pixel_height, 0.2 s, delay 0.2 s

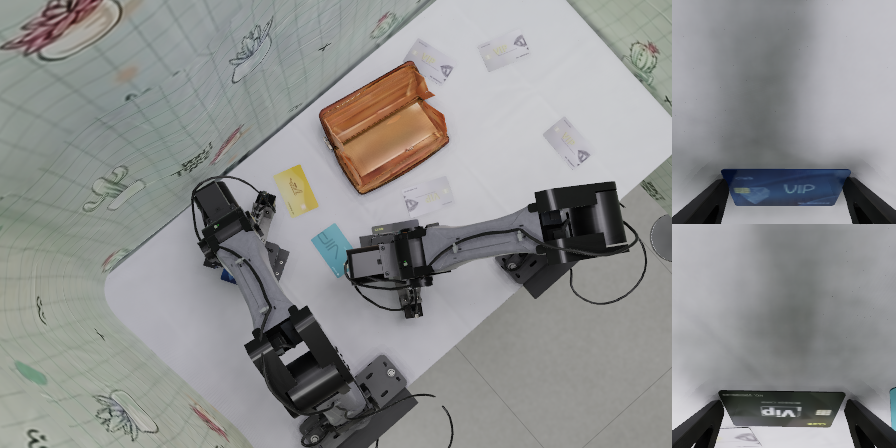R 106 1266 74, -3 98 17, -98 0 -17, 91. L -160 1266 41, -4 99 -16, 95 -1 -30, 86. Camera 1280, 0 100 9, 100 0 0

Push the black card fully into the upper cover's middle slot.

R400245031500501501488 L249265014500500500494
